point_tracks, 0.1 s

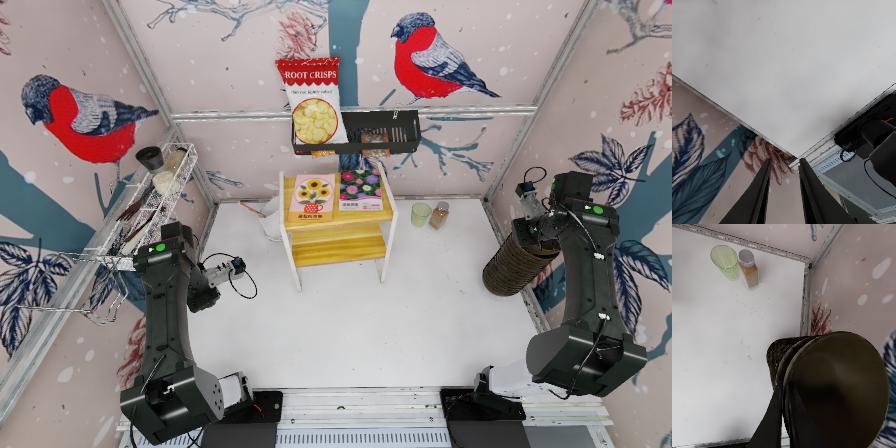R 480 23 754, 15 14 98, 97 -20 -12, 4. L -321 187 732, -5 53 85, 59 70 -40, 29. Camera 897, -2 -64 -77
0: (547.5, 227.0, 0.636)
1: (516.6, 233.8, 0.755)
2: (526.5, 232.0, 0.752)
10: (190.9, 280.7, 0.631)
11: (212.5, 306.1, 0.722)
12: (204.6, 290.5, 0.742)

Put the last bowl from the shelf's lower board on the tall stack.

0: (545.3, 228.4, 0.644)
1: (515.5, 236.7, 0.762)
2: (523.5, 235.3, 0.760)
10: (191.0, 280.8, 0.631)
11: (212.6, 306.3, 0.722)
12: (204.6, 290.6, 0.742)
